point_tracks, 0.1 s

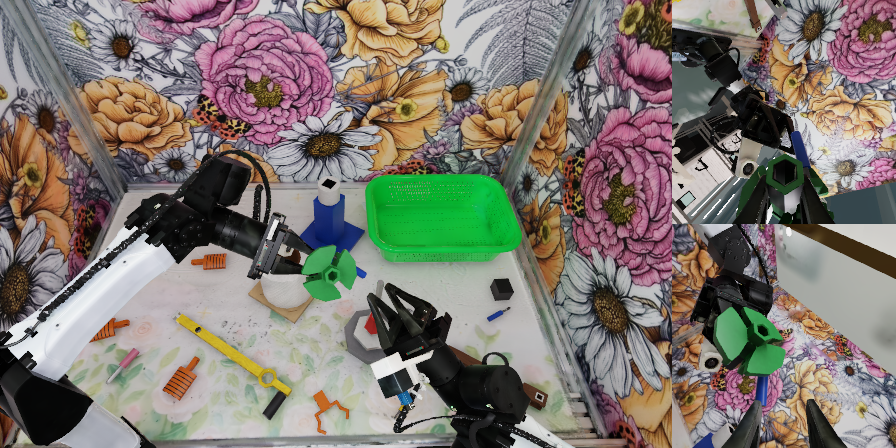R 68 105 590, -63 -77 -5, 66 -50 -56, 33. L -31 62 623, 92 38 9, 38 -92 -2, 22. Camera 876, 0 -65 -76
0: (434.4, 359.7, 0.596)
1: (370.0, 304.0, 0.605)
2: (396.5, 289.2, 0.575)
10: (241.8, 234.7, 0.612)
11: (321.2, 251.7, 0.622)
12: (310.7, 277.0, 0.623)

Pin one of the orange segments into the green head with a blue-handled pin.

0: (432.6, 361.9, 0.608)
1: (371.8, 304.7, 0.617)
2: (398.4, 292.1, 0.585)
10: (241.8, 234.8, 0.612)
11: (318.4, 258.4, 0.623)
12: (313.5, 270.5, 0.623)
